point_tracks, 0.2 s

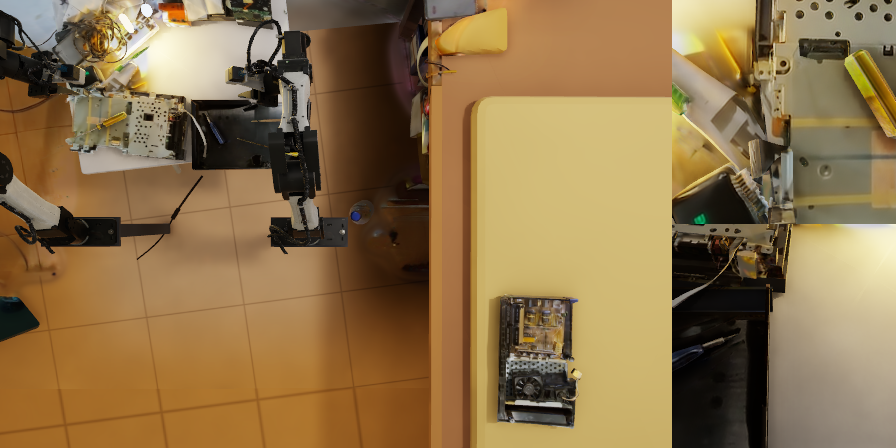R -234 -340 1194, -84 -2 54, 0 -100 -3, 31. L -642 -339 1167, 45 5 89, -7 100 -2, 33. Camera 1300, 1 0 -100
0: (279.9, 81.8, 1.130)
1: (242.7, 98.8, 1.195)
2: (242.7, 78.3, 1.194)
10: (23.1, 68.8, 1.060)
11: (73.1, 96.4, 1.166)
12: (74.9, 74.8, 1.167)

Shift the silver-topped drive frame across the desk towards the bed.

0: (278.7, 82.8, 1.129)
1: (240.9, 100.7, 1.191)
2: (240.9, 80.6, 1.192)
10: (23.0, 68.6, 1.060)
11: (72.9, 96.0, 1.166)
12: (74.7, 74.5, 1.167)
